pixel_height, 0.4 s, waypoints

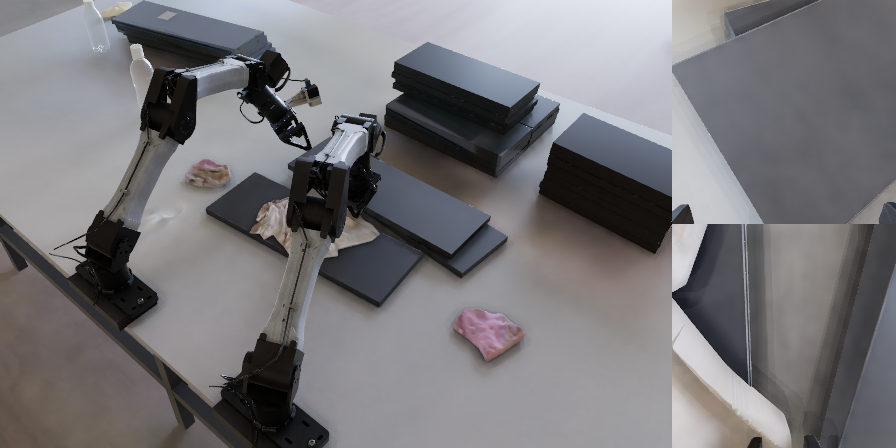R 50 900 1033, 4 99 13, 55 -13 82, 22. L -86 849 1247, 60 80 -1, 27 -22 -94, 95. Camera 937, 0 67 74, 100 0 0

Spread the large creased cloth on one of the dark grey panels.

R370193099511514506521 L303139089500500500500
